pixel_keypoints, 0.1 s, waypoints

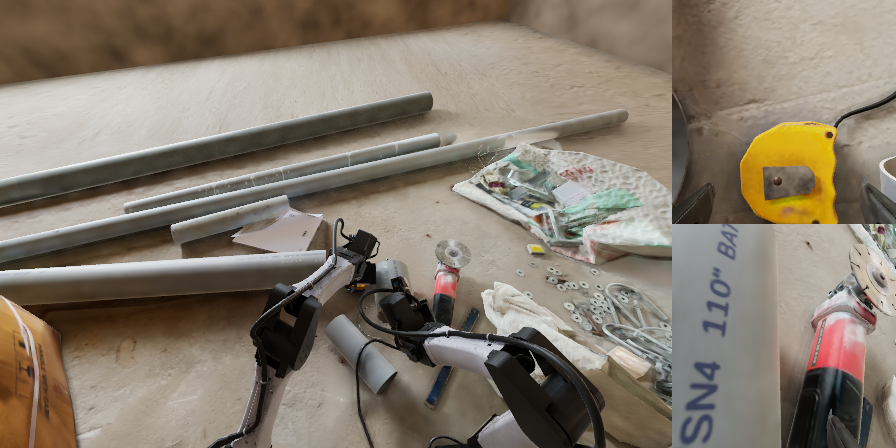R 228 230 851, 36 -18 91, 83 -38 -40, 47. L 56 164 959, 7 27 96, 100 0 -7, 88. Camera 861, -4 -69 -72

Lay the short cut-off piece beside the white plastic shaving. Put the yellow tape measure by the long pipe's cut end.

R575655508572630508596619499 L516578520533587519497586515
